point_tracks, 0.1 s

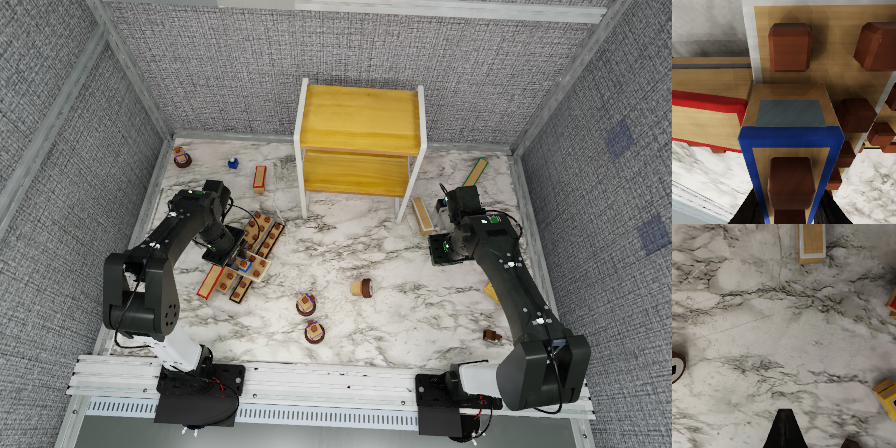R 253 72 902, -5 25 97, 99 -11 8, 0. L -251 98 967, 21 57 79, 43 -78 45, 31. Camera 981, 2 -48 -88
0: (459.8, 244.1, 0.786)
1: (437.3, 254.5, 0.901)
2: (445.3, 253.5, 0.903)
10: (216.9, 236.7, 0.871)
11: (243.8, 254.0, 0.978)
12: (233.0, 270.6, 0.955)

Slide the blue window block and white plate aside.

10: (217.3, 237.3, 0.875)
11: (240.8, 259.7, 0.974)
12: (236.6, 266.1, 0.965)
